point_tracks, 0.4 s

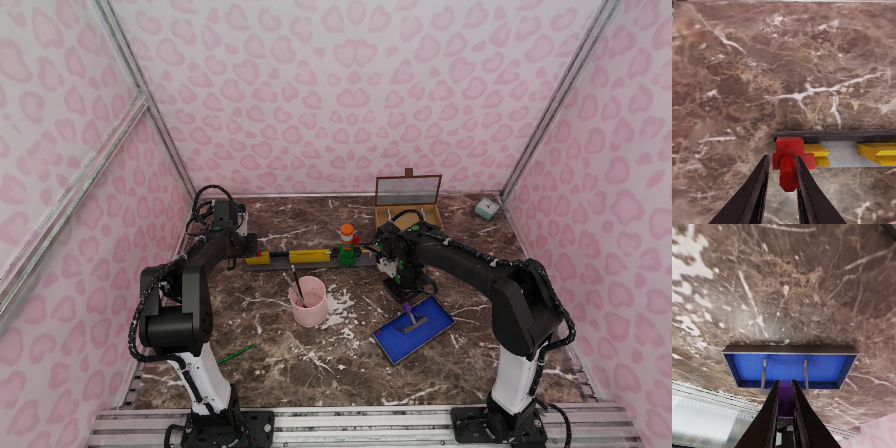R 177 199 862, 5 70 71, 86 -39 32, 14. L -269 70 978, 1 14 99, 100 -3 0, 29. Camera 883, -1 -63 -77
0: (408.1, 272.6, 0.777)
1: (398.1, 302.7, 0.857)
2: (408.4, 296.7, 0.868)
10: (232.9, 244.3, 0.859)
11: (253.9, 247.1, 0.978)
12: (237.7, 247.6, 0.978)

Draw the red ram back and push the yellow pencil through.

0: (408.3, 272.9, 0.777)
1: (400.8, 302.2, 0.858)
2: (406.9, 298.7, 0.864)
10: (228.4, 245.9, 0.857)
11: (247.6, 249.4, 0.977)
12: (231.3, 250.2, 0.974)
